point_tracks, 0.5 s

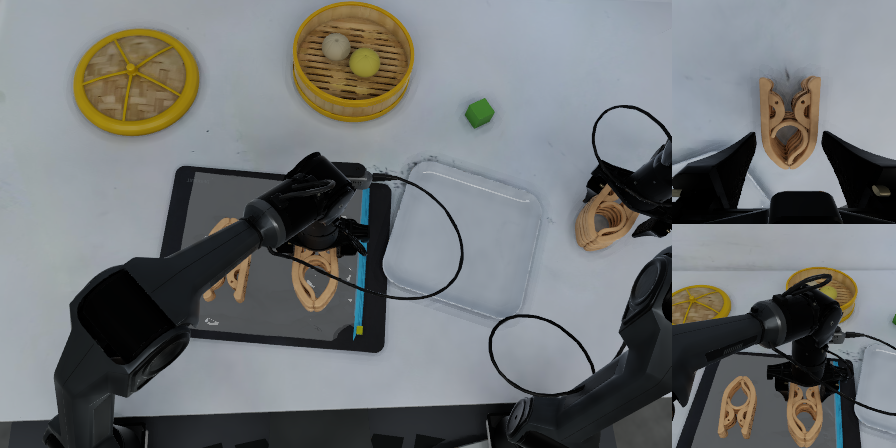R 446 -19 938, -6 36 93, 78 60 -19, 85. L -31 36 883, -7 36 93, -100 -4 -6, 63. Camera 901, 5 -35 -94
0: (657.3, 180.3, 0.826)
1: (586.9, 192.9, 0.947)
2: (643.3, 232.1, 0.928)
10: (319.0, 217.9, 0.771)
11: (288.0, 246.7, 0.880)
12: (343.1, 248.7, 0.885)

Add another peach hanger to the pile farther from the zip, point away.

0: (657.4, 181.0, 0.826)
1: (593.1, 197.5, 0.946)
2: (637.1, 228.4, 0.931)
10: (319.6, 217.6, 0.776)
11: (277.0, 245.6, 0.884)
12: (355.9, 248.3, 0.891)
